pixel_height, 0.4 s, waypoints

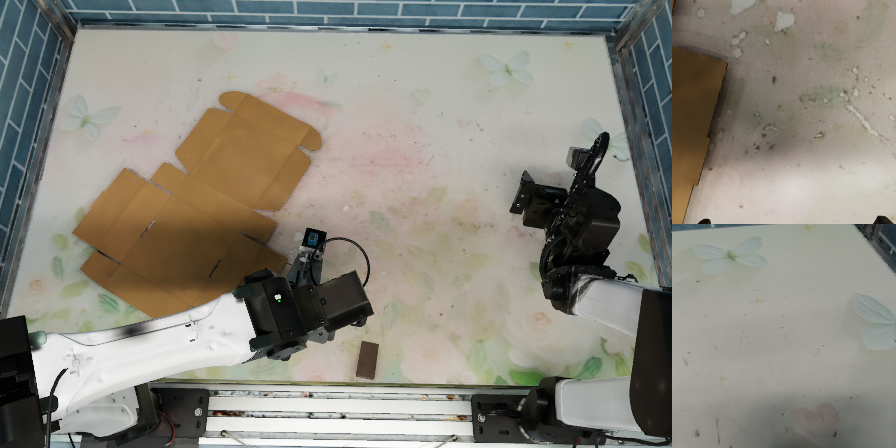R 374 770 372, 18 44 88, 98 -2 -19, 92. L -50 753 161, 2 94 35, 98 5 -19, 70. Camera 839, 0 93 36, 100 0 0

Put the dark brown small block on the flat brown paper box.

L356359075465499503493
